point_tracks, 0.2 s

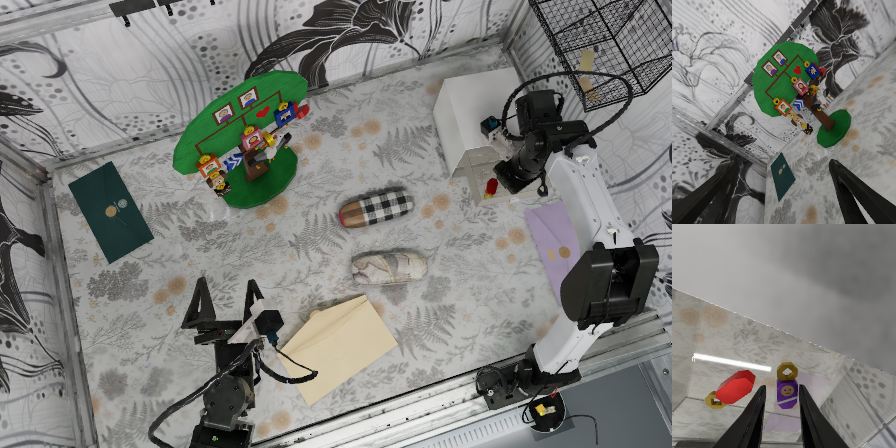R 358 -97 1063, 3 15 99, 82 -57 6, 35. L -177 103 854, -13 -95 29, 69 12 71, 91. Camera 1112, 0 -28 -96
0: (531.7, 160.3, 0.944)
1: (501.1, 183.9, 1.061)
2: (522.7, 168.8, 1.064)
10: (233.2, 362.4, 0.819)
11: (255.0, 288.3, 0.893)
12: (197.8, 286.0, 0.814)

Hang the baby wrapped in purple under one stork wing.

0: (531.9, 161.3, 0.946)
1: (501.7, 185.3, 1.063)
2: (522.9, 170.1, 1.066)
10: (233.2, 362.4, 0.819)
11: (255.2, 288.4, 0.893)
12: (197.6, 286.0, 0.814)
